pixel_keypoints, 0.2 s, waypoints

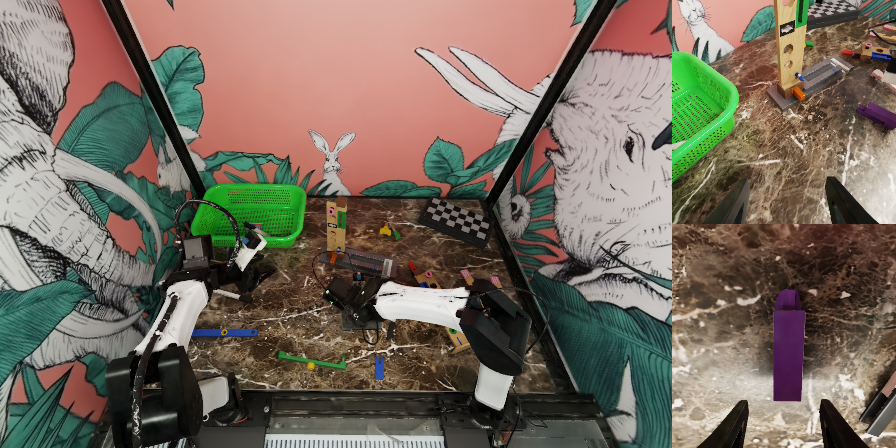R 64 274 854, -1 42 91, 100 -3 2, 51. L -193 111 815, 65 -8 75, 63 60 -49, 55. Camera 879, 1 -64 -77

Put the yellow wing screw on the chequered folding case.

R532613498514621503542621500 L389574500438577497422547502
